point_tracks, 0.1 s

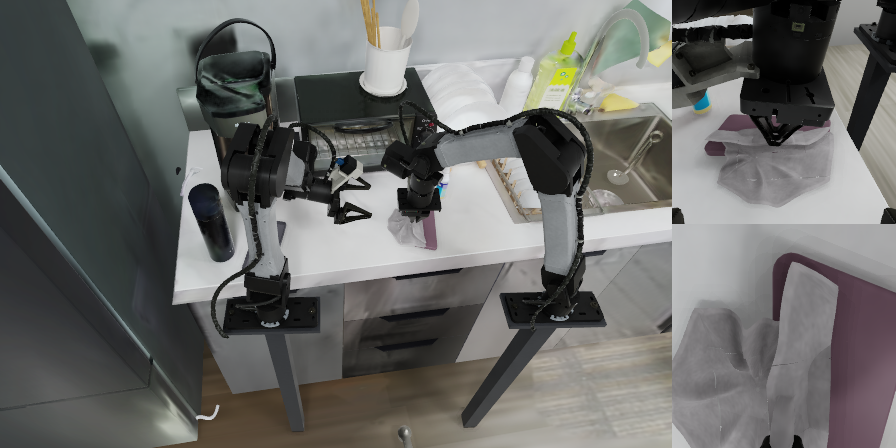R 200 -14 1138, 2 54 84, 100 -1 -2, 8. L 73 -57 1078, 96 19 18, -3 76 -65, 93. Camera 902, 0 -64 -77
0: (421.0, 190.3, 1.037)
1: (408.8, 218.6, 1.138)
2: (420.0, 218.6, 1.138)
10: (317.8, 190.0, 1.056)
11: (366.5, 217.8, 1.041)
12: (365.8, 183.9, 1.114)

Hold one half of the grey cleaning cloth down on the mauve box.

0: (430.0, 179.5, 1.009)
1: (416.8, 209.1, 1.111)
2: (426.5, 209.1, 1.111)
10: (317.8, 190.0, 1.056)
11: (366.5, 217.9, 1.041)
12: (365.8, 183.8, 1.115)
